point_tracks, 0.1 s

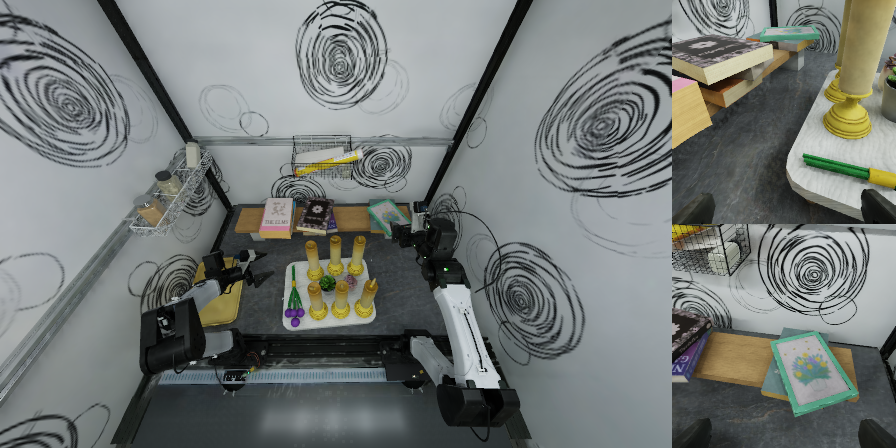R 234 -6 700, -17 -51 84, 98 -14 12, 90. L -270 155 812, 86 -25 45, 49 70 -53, 89. Camera 885, 0 -63 -78
0: (424.1, 242.9, 0.599)
1: (389.8, 224.3, 0.694)
2: (420.4, 219.9, 0.707)
10: (234.4, 274.5, 0.758)
11: (271.7, 274.8, 0.784)
12: (263.1, 252.7, 0.841)

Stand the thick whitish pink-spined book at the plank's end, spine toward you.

0: (424.1, 242.9, 0.599)
1: (389.7, 224.3, 0.694)
2: (420.4, 219.9, 0.707)
10: (229.2, 271.9, 0.767)
11: (266.6, 270.9, 0.815)
12: (255.6, 245.7, 0.827)
